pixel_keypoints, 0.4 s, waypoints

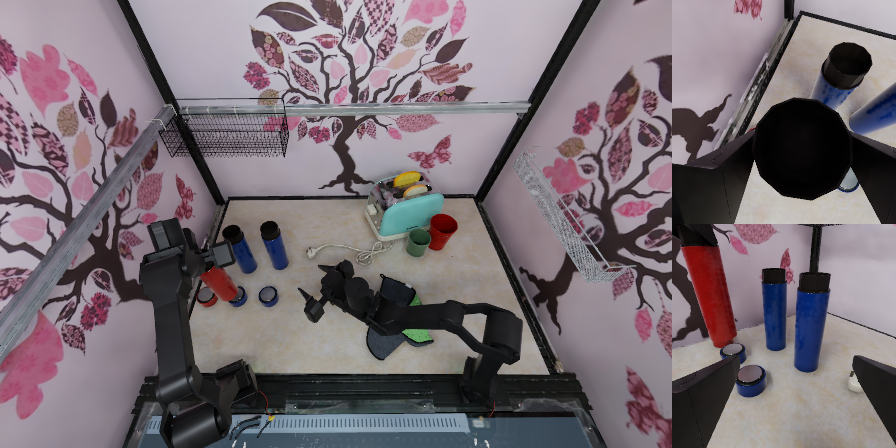R -71 159 783, -79 -33 52, 59 -63 50, 86. L -359 99 720, -23 3 97, 93 -29 23, 59. Camera 881, -1 -63 -77

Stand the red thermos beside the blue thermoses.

R509611500465600503486564497 L344519627372514603350520617
